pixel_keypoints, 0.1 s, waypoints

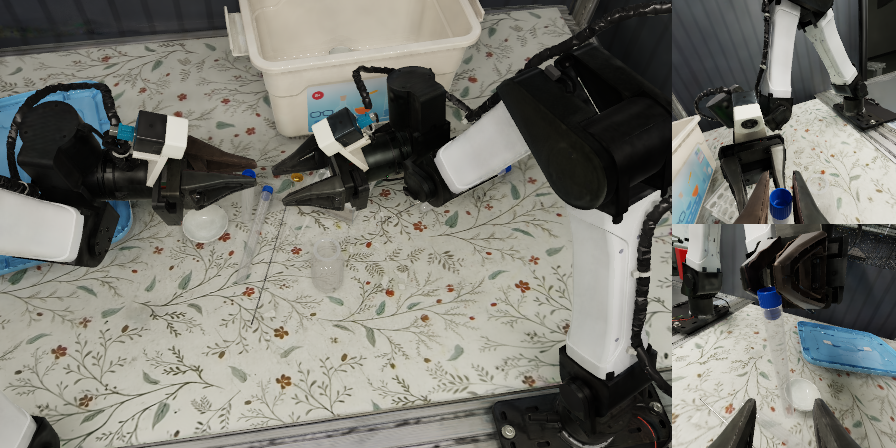R -60 -50 729, -95 29 -14, -32 -88 34, 37. L -102 -56 646, 100 -2 0, 2 95 -31, 14. Camera 711, 0 -55 -84

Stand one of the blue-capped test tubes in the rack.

R539389488458462481443406472 L301426500408436503409412497
